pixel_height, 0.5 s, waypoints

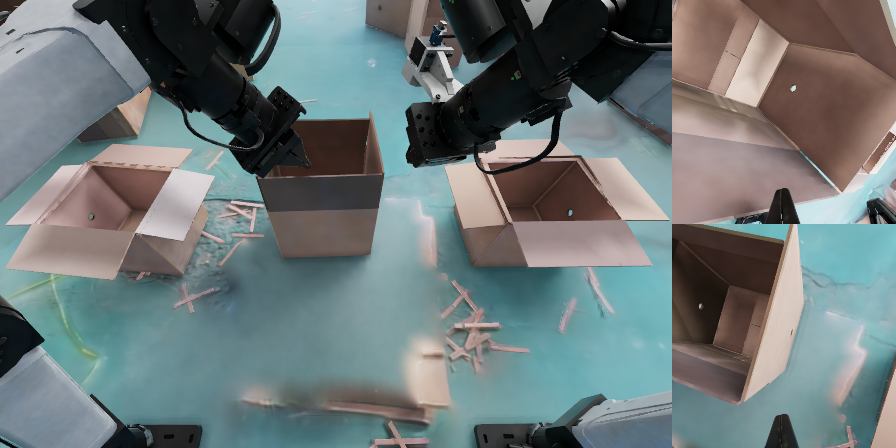R 104 281 311, -31 85 42, 93 17 33, 0. L -53 295 317, 47 85 21, 69 -51 51, 0. Camera 554, -1 82 57, 100 2 0

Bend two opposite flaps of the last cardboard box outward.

R366155271499490511501 L296152276524512507500
